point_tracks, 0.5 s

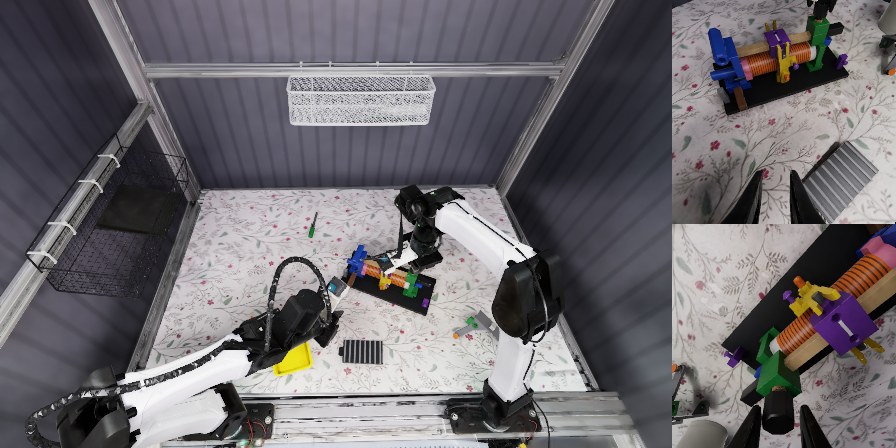R 209 112 860, 1 64 77, -36 -72 60, 31. L -1 211 781, 55 -5 83, 71 55 -44, 21. Camera 872, 0 -63 -78
0: (424.0, 238.9, 0.768)
1: (419.8, 273.8, 0.845)
2: (410.0, 258.5, 0.875)
10: (304.3, 327.1, 0.681)
11: (341.9, 317.0, 0.772)
12: (329.8, 305.7, 0.790)

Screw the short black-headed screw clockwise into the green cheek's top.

0: (424.3, 239.8, 0.768)
1: (419.1, 272.9, 0.848)
2: (411.5, 260.8, 0.872)
10: (304.5, 327.0, 0.681)
11: (342.0, 316.9, 0.772)
12: (329.9, 305.6, 0.790)
